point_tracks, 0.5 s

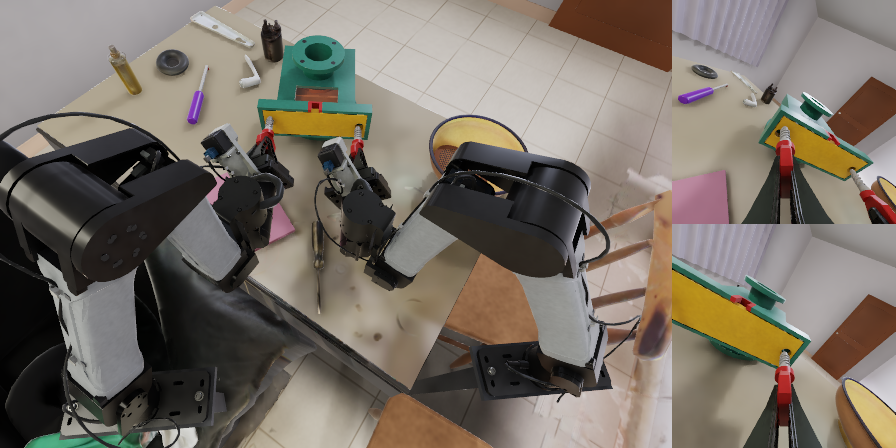R 41 -126 642, 3 -88 47, 87 -20 -44, 10. L -127 -143 623, 2 -88 47, 86 -22 -45, 10. Camera 605, 4 -46 -89
0: (357.7, 211.8, 0.585)
1: (350.7, 157.9, 0.648)
2: (365.3, 153.3, 0.635)
10: (256.4, 201.3, 0.567)
11: (271.5, 141.6, 0.616)
12: (258.7, 147.0, 0.630)

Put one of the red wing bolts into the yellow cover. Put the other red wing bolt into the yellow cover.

0: (357.7, 211.8, 0.585)
1: (353.1, 157.2, 0.646)
2: (362.8, 154.0, 0.637)
10: (258.5, 204.3, 0.578)
11: (271.4, 147.7, 0.633)
12: (262.7, 151.1, 0.641)
